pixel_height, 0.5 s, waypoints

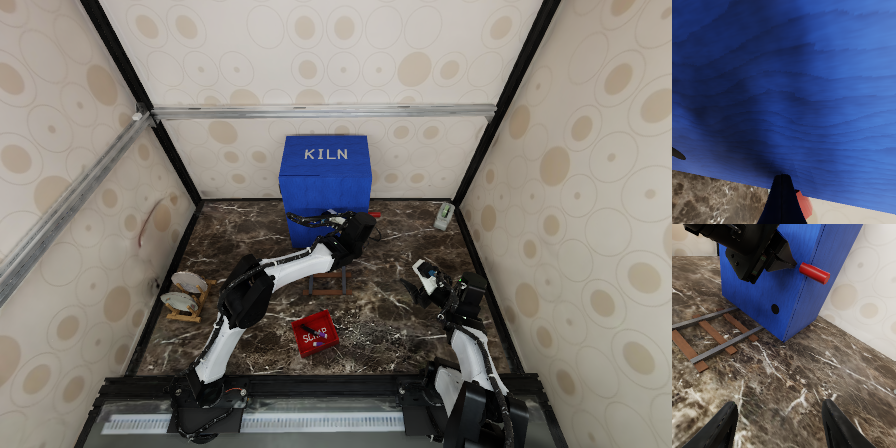R 223 744 427, -56 28 78, 74 -24 62, 60. L 75 702 613, 17 34 93, 30 -91 28, 0. Camera 907, 0 77 64, 100 0 0

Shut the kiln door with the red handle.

R412274163500500500501 L348232209499499500527
